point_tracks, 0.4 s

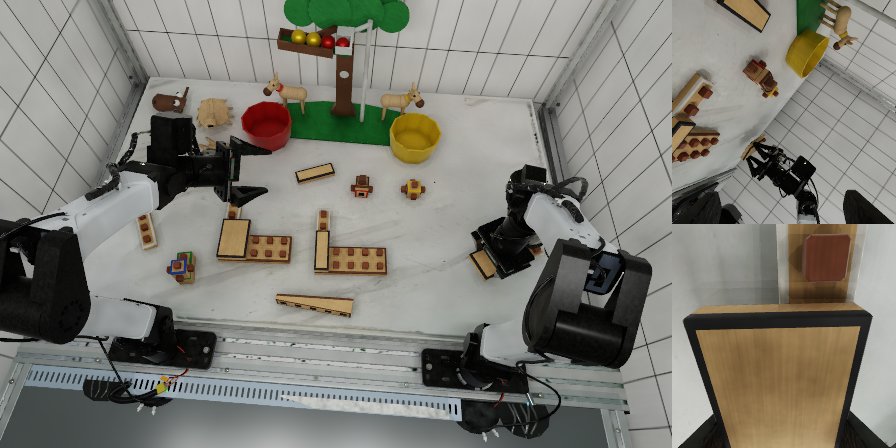R 326 78 861, -1 47 88, 41 81 -43, 63. L -144 -105 810, 84 -8 54, 16 -91 -38, 75. Camera 847, 1 -48 -88
0: (512.6, 235.5, 0.756)
1: (479.3, 244.5, 0.879)
2: (501.6, 277.6, 0.844)
10: (202.4, 171.7, 0.744)
11: (265.9, 147.7, 0.792)
12: (261.4, 193.9, 0.828)

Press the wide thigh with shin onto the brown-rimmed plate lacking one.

0: (458.7, 221.5, 0.742)
1: (430.9, 236.0, 0.858)
2: (447.9, 247.0, 0.851)
10: (202.4, 171.7, 0.744)
11: (266.0, 147.8, 0.792)
12: (261.5, 193.9, 0.827)
